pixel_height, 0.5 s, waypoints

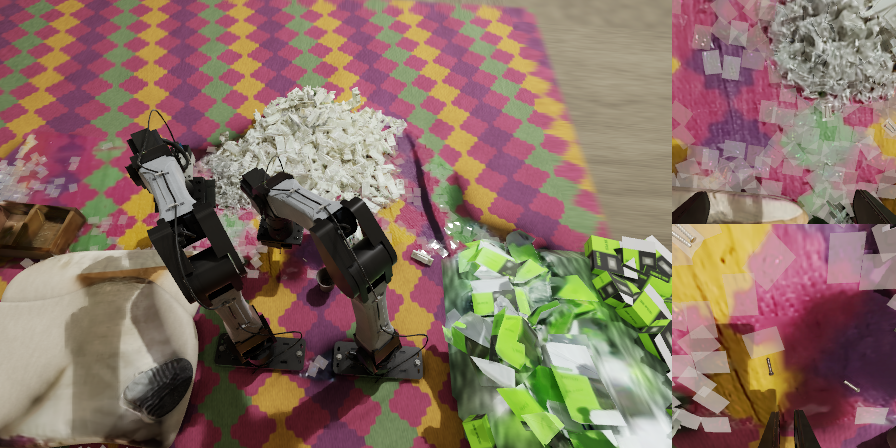R -112 852 437, -3 100 4, 99 3 -10, 11. L -325 776 511, -2 95 31, 99 -2 10, 88. Camera 907, 2 86 51, 100 -2 0

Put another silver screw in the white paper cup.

R279244037499498500499 L194203131500500500499
